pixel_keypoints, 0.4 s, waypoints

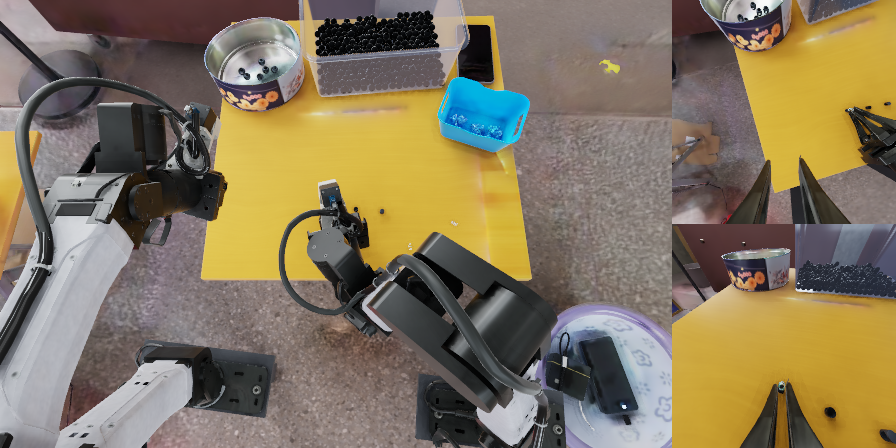R -11 -31 741, -19 -70 69, 97 -23 4, 7. L -191 -61 625, 18 -17 97, 95 27 -13, 26. Camera 713, -4 -33 -94

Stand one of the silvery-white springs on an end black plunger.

R506549502481481501505472502 L333452500391448501366437500
